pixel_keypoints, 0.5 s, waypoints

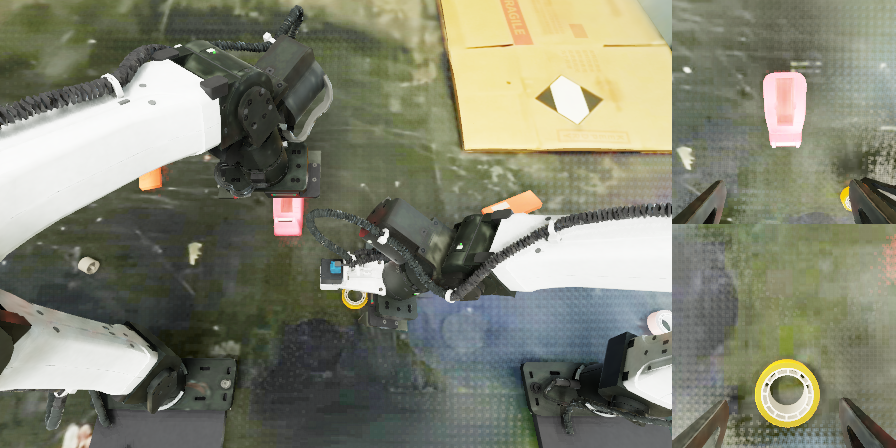R 46 115 589, -46 39 80, 1 -90 44, 78. L -87 -52 547, 1 24 97, 100 1 -2, 87. Camera 595, 0 -45 -89

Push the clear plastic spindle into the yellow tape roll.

R599557394546646407544545418 L352408540404472527352483507
